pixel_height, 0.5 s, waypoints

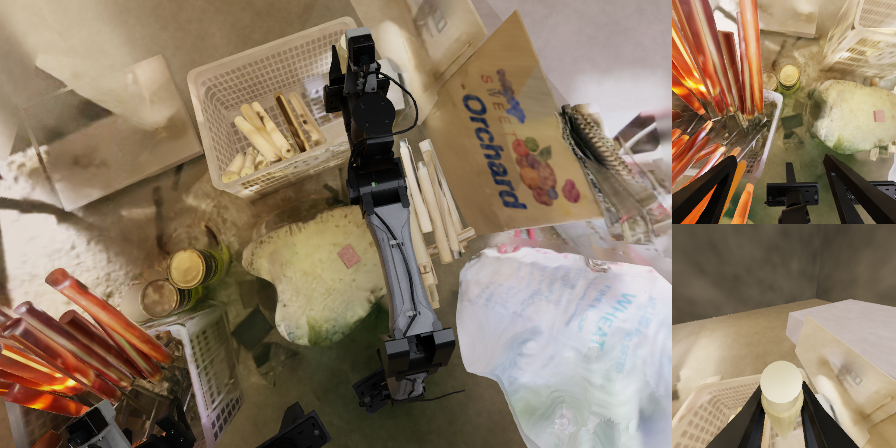R 17 574 328, -20 13 97, 98 6 19, 34. L -300 601 -275, -24 89 40, 85 -1 52, 92. Camera 1118, 0 100 7, 100 0 0

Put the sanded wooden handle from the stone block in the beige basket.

R344061381480512503466 L150420517
